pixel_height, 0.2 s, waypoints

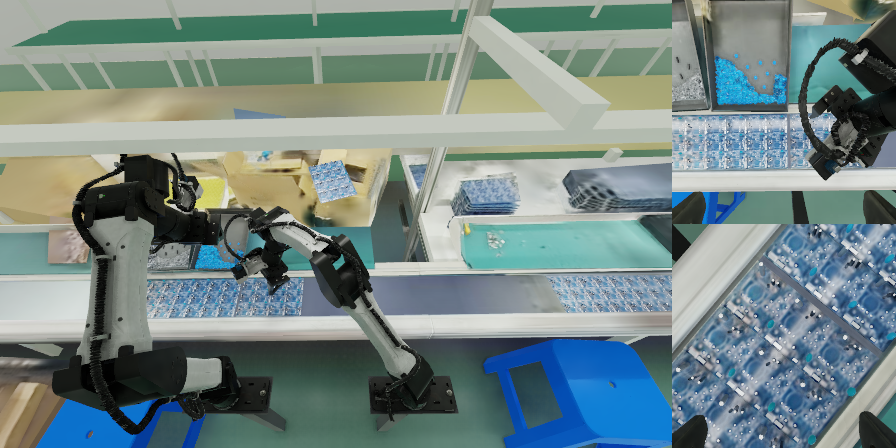R -239 752 421, -37 88 -30, -65 -2 76, 90. L -330 499 403, 0 89 46, 100 1 -1, 94. Camera 793, -2 76 65, 100 2 0

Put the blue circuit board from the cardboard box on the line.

R263281053497498502501 L200235294
